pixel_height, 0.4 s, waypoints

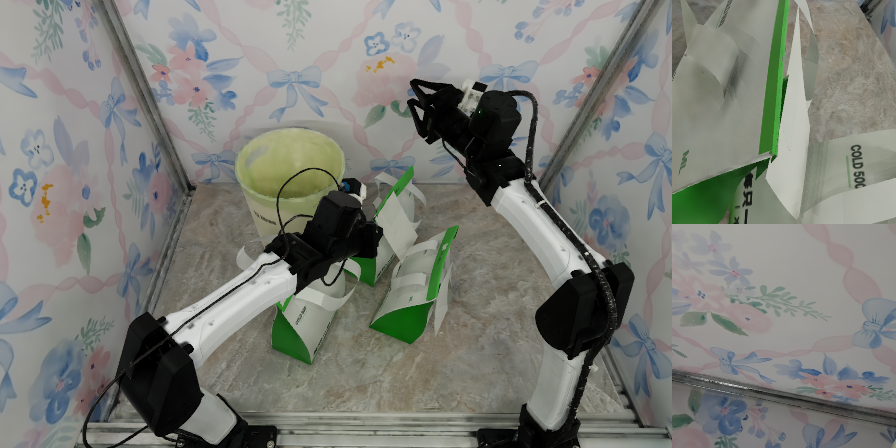R 159 420 684, -57 -12 81, 5 98 18, 46. L 76 621 491, 56 53 64, 83 -41 -38, 24. Camera 899, 0 77 64, 100 0 0

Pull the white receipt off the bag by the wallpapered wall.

R415095477500500500501 L383243226496520499501
